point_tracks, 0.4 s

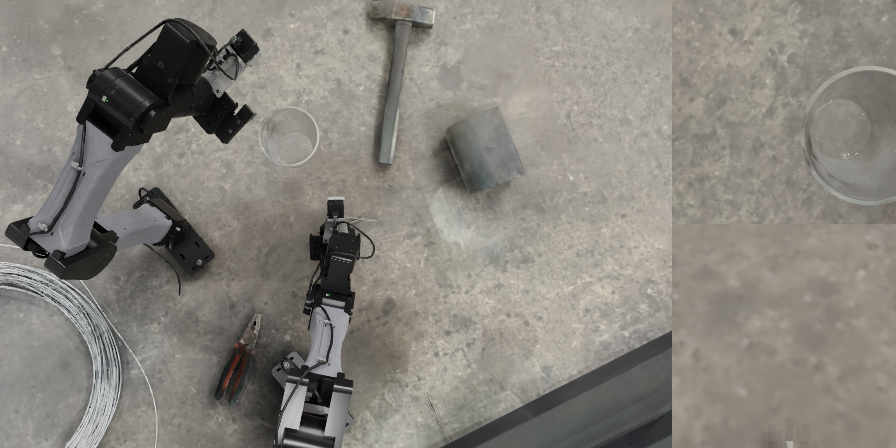R -2 -7 1113, -1 -67 74, 100 0 1, 15. L -168 -210 833, 34 -26 90, 65 76 -3, 92. Camera 1134, 0 -5 -100
0: (335.4, 261.0, 1.024)
1: (326.9, 220.6, 1.113)
2: (343.1, 220.6, 1.113)
10: (185.9, 96.0, 0.725)
11: (253.7, 119.6, 0.831)
12: (208.5, 67.4, 0.835)

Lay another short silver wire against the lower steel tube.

0: (335.2, 262.9, 1.028)
1: (327.0, 223.2, 1.118)
2: (343.5, 223.4, 1.119)
10: (185.9, 96.0, 0.725)
11: (253.7, 119.6, 0.831)
12: (208.5, 67.5, 0.835)
